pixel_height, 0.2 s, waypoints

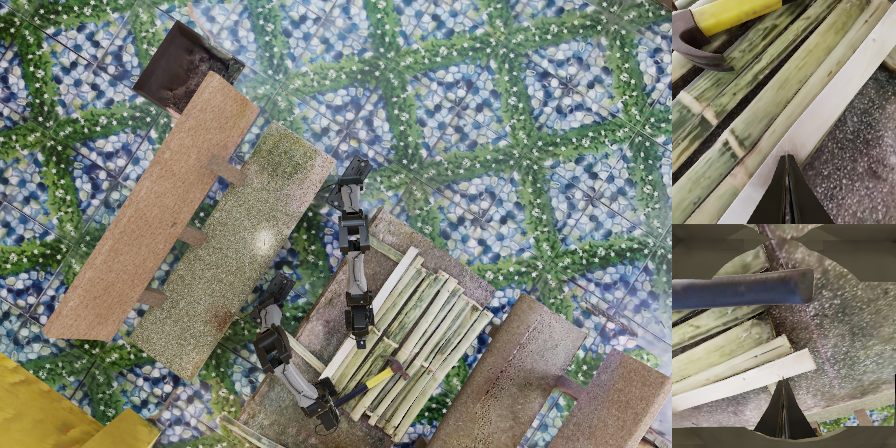R -84 1932 -577, 4 100 -5, -87 1 -49, 1. L 52 1965 -376, 4 81 -59, -100 0 -8, 3. Camera 2012, -2 100 0, 100 2 0

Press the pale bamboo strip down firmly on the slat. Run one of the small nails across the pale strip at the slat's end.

R312380101501503507499 L360322021510500501499
